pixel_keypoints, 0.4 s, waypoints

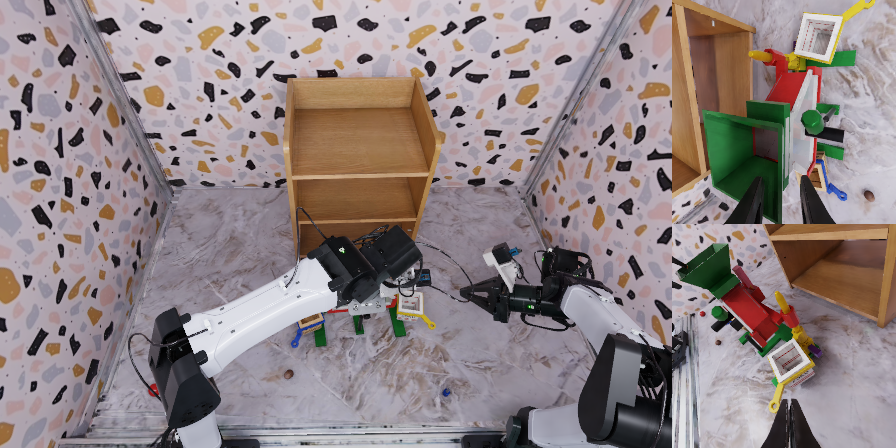R 282 148 824, -85 -2 52, 50 -33 80, 0. L 59 119 748, 11 16 98, 12 98 -18, 25. Camera 883, 2 -64 -77

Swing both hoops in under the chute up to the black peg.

R651582639597590605598583604 L508589461521607465514577466
